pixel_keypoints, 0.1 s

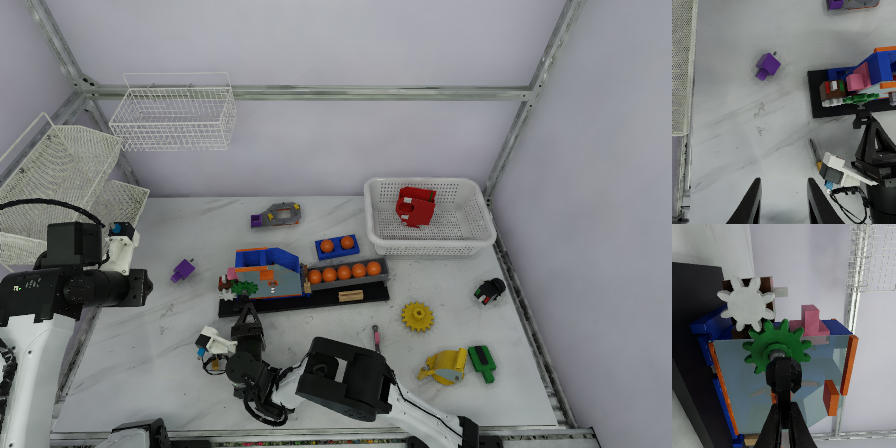R -206 203 871, -12 -76 63, 3 -64 -77, 7. L -381 123 706, -2 16 99, 100 -1 2, 31. Camera 891, 1 -65 -76

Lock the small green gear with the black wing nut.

R413698507416628505414621511 L267596500316594500293594500
